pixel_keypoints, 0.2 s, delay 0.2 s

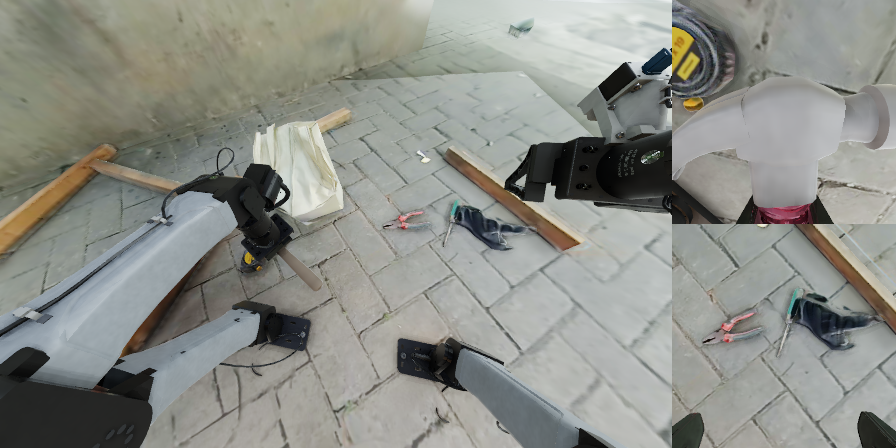R 312 -55 276, 17 -2 99, 98 12 -16, 92. L -150 65 497, 3 44 90, 68 -67 30, 26. Camera 551, -9 -45 -89

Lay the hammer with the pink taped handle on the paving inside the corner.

R844407500 L399483494425511490419519506
